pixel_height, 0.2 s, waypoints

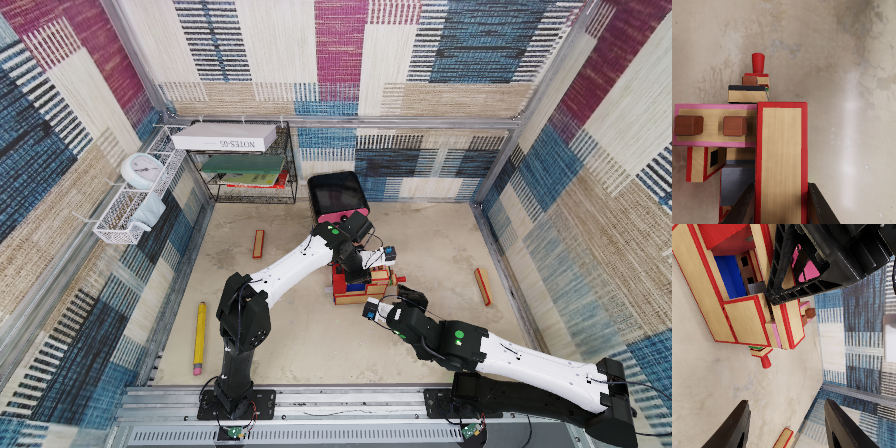R 173 717 326, -12 53 84, 18 -82 54, 53. L 96 750 407, 48 88 3, 8 -1 -100, 31. Camera 911, 1 78 63, 100 -1 0

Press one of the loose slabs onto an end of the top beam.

R399297193500500500501 L367276161501500499522
